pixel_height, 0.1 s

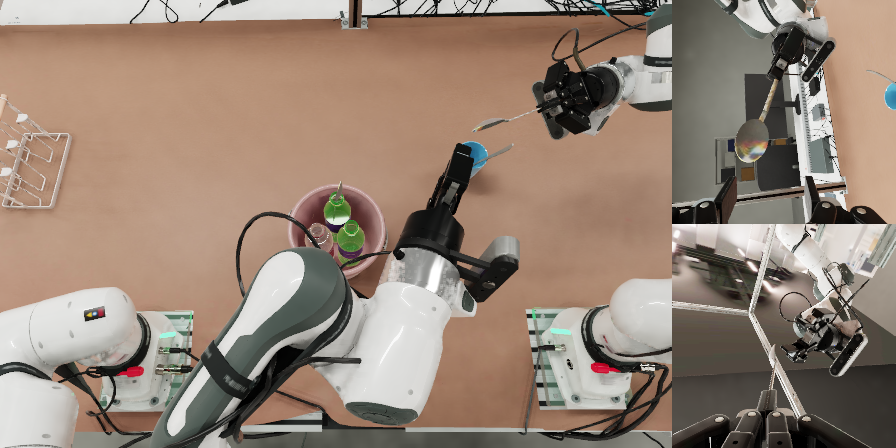R 333 565 391, -79 -38 -48, 38 31 -87, 3. L 163 523 265, 37 24 90, -9 97 -22, 59. Camera 1027, -1 95 32, 100 2 0

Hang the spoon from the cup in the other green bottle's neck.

R544105459498500498498 L473159517527492533499
